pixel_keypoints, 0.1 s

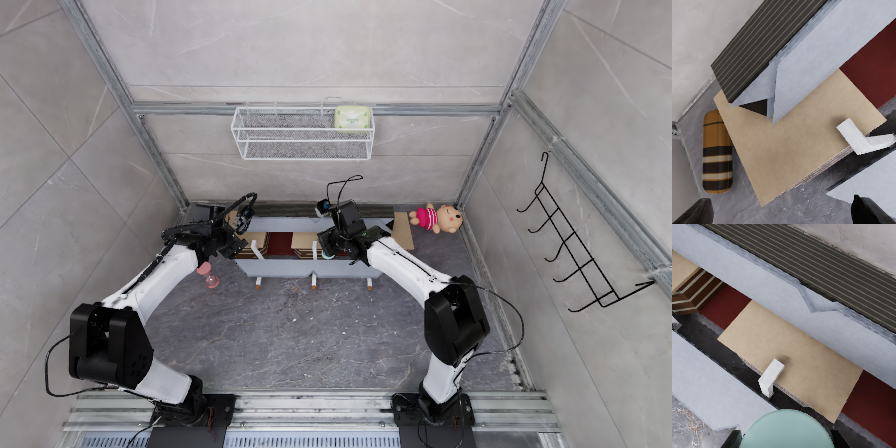R -25 40 881, -41 -1 91, 83 -42 37, 43. L -317 31 896, 0 -9 100, 69 72 6, 71. Camera 888, 0 -65 -76

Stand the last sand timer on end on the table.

R510539452482540453496526453 L382523500409533500386497500
